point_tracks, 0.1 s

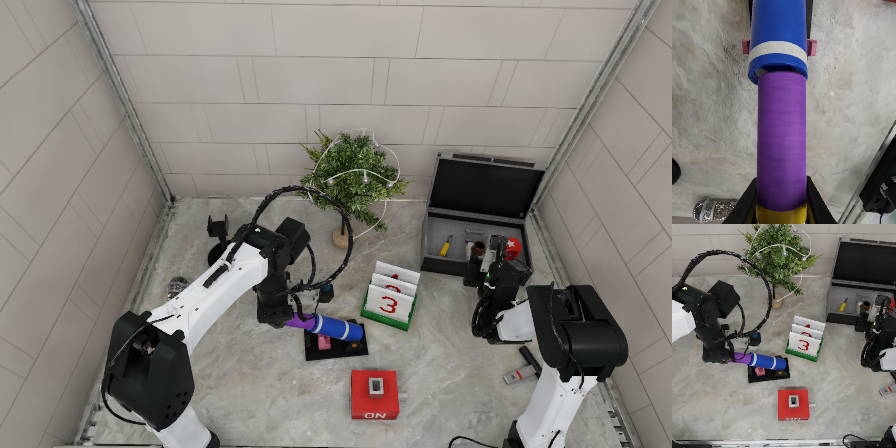R 375 82 1009, 17 -56 81, -98 -15 11, 47. L -121 196 829, 1 65 76, 12 75 -65, 32. Camera 922, 1 -65 -76
0: (489.5, 288.5, 0.912)
1: (496.3, 257.9, 1.005)
2: (469.3, 253.9, 1.013)
10: (270.7, 286.9, 0.738)
11: (278.9, 328.7, 0.812)
12: (278.3, 306.2, 0.846)

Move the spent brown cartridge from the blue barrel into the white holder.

0: (489.5, 288.6, 0.912)
1: (496.3, 258.0, 1.006)
2: (469.2, 253.9, 1.013)
10: (272.5, 287.6, 0.748)
11: (280.1, 325.5, 0.827)
12: (279.6, 310.2, 0.851)
